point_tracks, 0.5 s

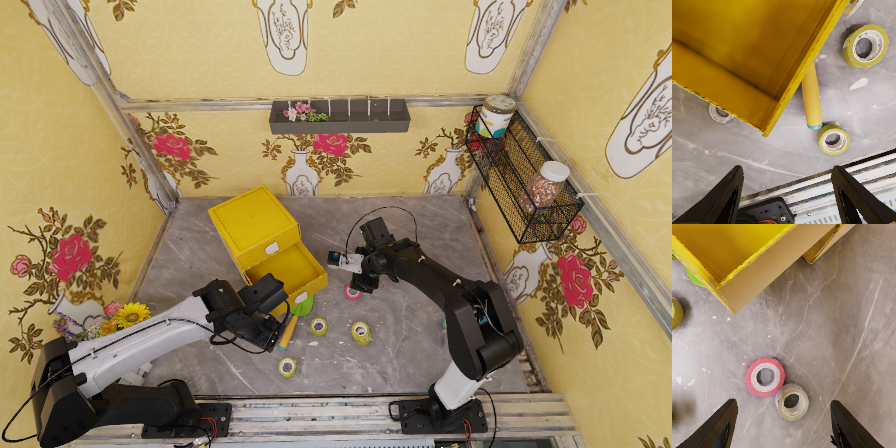R 53 144 900, -40 34 85, 16 -89 43, 69. L -182 265 773, 4 47 88, 91 35 -23, 70. Camera 885, -2 -65 -76
0: (375.8, 264.4, 0.798)
1: (352.5, 289.4, 0.881)
2: (356.6, 259.7, 0.919)
10: (247.8, 322.2, 0.667)
11: (277.9, 339.7, 0.762)
12: (246.7, 323.9, 0.783)

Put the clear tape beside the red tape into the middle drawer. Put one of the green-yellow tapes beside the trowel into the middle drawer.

0: (384.2, 249.2, 0.842)
1: (370.0, 285.6, 0.901)
2: (361.9, 259.3, 0.953)
10: (263.1, 343.1, 0.668)
11: (293.6, 358.2, 0.761)
12: (261.8, 343.1, 0.785)
